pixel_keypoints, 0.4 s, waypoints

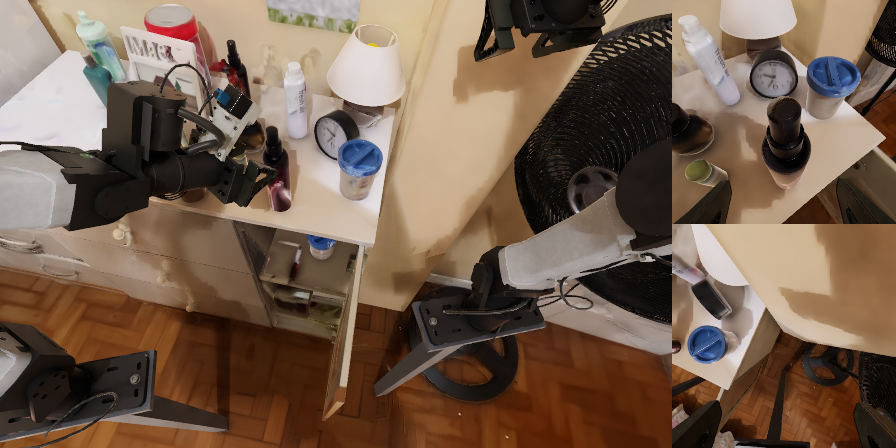R 245 -242 467, -16 13 98, 97 -15 18, 92. L -130 -100 539, 55 -23 80, 73 60 -33, 76. Camera 899, 7 -55 -83

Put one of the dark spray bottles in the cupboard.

R750139500 L380416575457427567420385560
